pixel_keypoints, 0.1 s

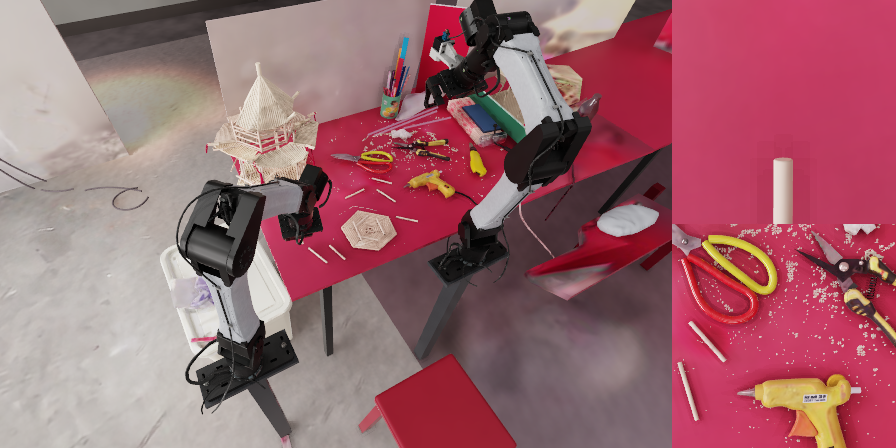R 267 -312 914, -23 20 95, 89 -36 29, 95. L -96 25 990, -10 34 94, 96 -20 17, 4. Camera 836, 0 -62 -78

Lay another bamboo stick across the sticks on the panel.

R635270500 L479483491483505492477506496
